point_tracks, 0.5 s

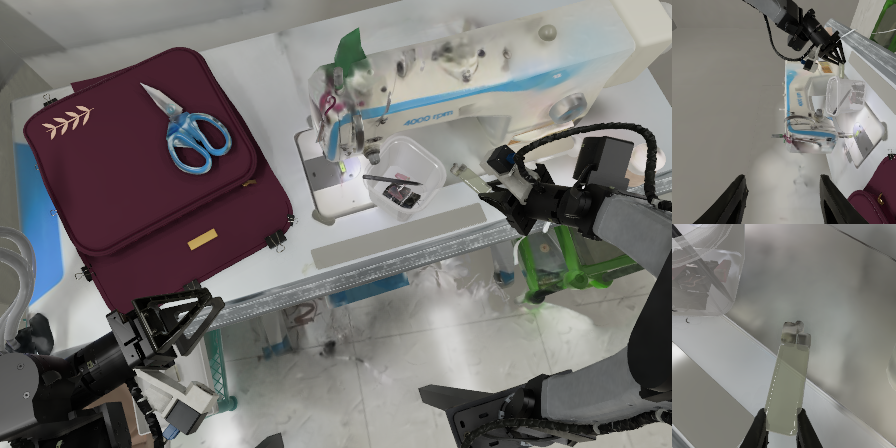R 264 -55 781, -54 -21 81, 58 -79 19, 21. L -149 90 522, 84 -52 16, 2 32 95, 54. Camera 751, -1 -31 -95
0: (554.3, 203.9, 0.683)
1: (482.9, 201.4, 0.777)
2: (495.3, 182.7, 0.785)
10: (111.4, 360.8, 0.503)
11: (215.8, 306.9, 0.557)
12: (197.5, 296.6, 0.487)

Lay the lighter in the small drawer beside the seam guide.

0: (562.2, 199.9, 0.667)
1: (488.4, 191.9, 0.758)
2: (497.6, 177.4, 0.762)
10: (111.4, 360.8, 0.503)
11: (215.9, 306.9, 0.557)
12: (197.5, 296.7, 0.487)
